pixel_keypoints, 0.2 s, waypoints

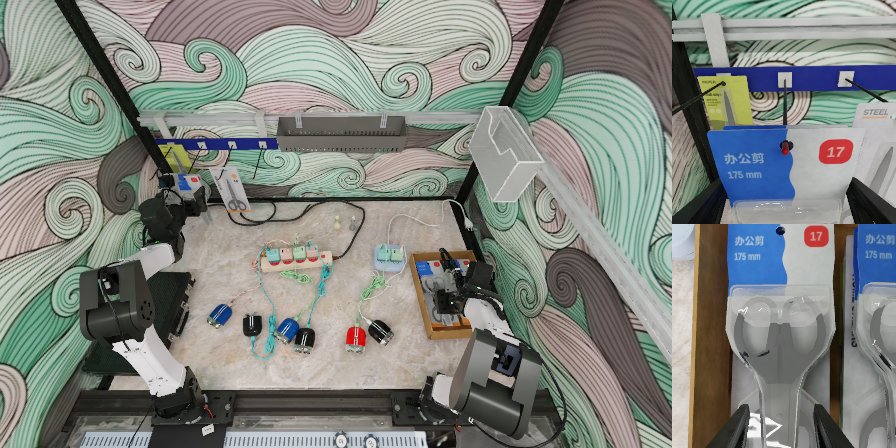R 328 233 878, -4 22 97, 100 -5 5, 46. L -466 -109 906, -1 -76 65, 100 0 1, 84. Camera 883, -1 -64 -77

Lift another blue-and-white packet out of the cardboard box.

R625615501597614501616613500 L341489507369449506340448507
